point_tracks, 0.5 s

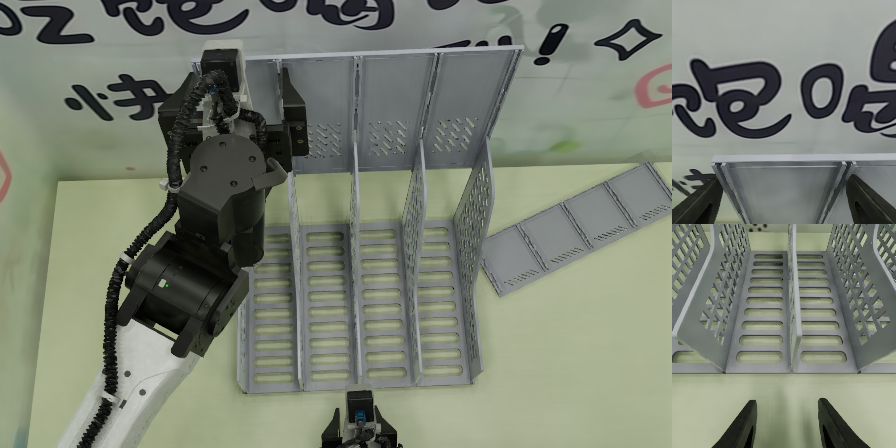R 27 249 962, -4 -54 84, 100 -5 1, 44. L -96 -139 732, -3 -86 52, 100 -4 0, 87. Camera 1050, 0 -36 -93
0: (362.9, 495.2, 0.861)
1: (331.9, 417.8, 0.961)
2: (381.5, 415.3, 0.962)
10: (234.0, 183.7, 0.670)
11: (293.3, 80.8, 0.732)
12: (184.6, 84.9, 0.732)

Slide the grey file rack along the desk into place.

0: (363.1, 495.2, 0.861)
1: (331.6, 417.8, 0.962)
2: (382.1, 415.3, 0.963)
10: (232.3, 207.3, 0.701)
11: (288.6, 114.5, 0.772)
12: (189.5, 118.0, 0.772)
